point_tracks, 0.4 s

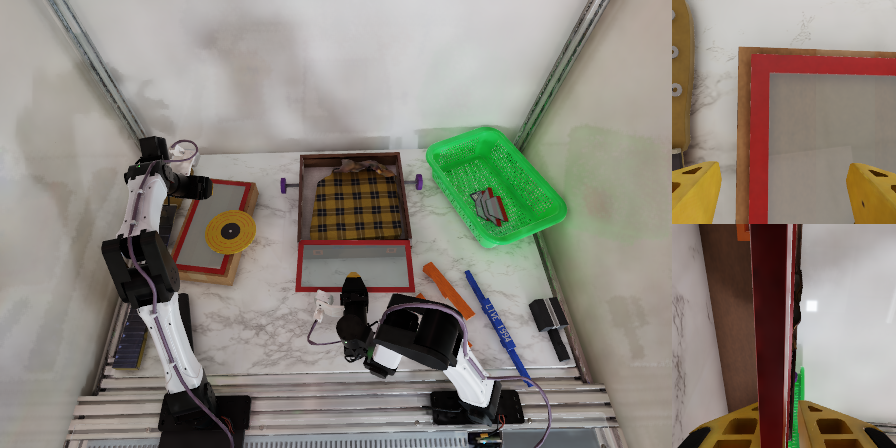R 44 136 988, -2 -81 59, -4 -59 -81, 11. L -390 -99 1084, 13 1 99, 99 8 -13, 60. Camera 986, -1 -52 -85
0: (355.5, 322.7, 0.917)
1: (353.3, 280.4, 1.000)
2: (353.3, 274.6, 0.976)
10: (172.5, 183.6, 0.965)
11: (209.6, 189.3, 1.079)
12: (182.5, 187.3, 1.089)

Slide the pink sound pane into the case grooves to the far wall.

0: (356.5, 318.3, 0.925)
1: (353.9, 276.7, 1.009)
2: (353.9, 270.8, 0.984)
10: (172.5, 183.6, 0.965)
11: (209.7, 189.4, 1.079)
12: (182.4, 187.3, 1.089)
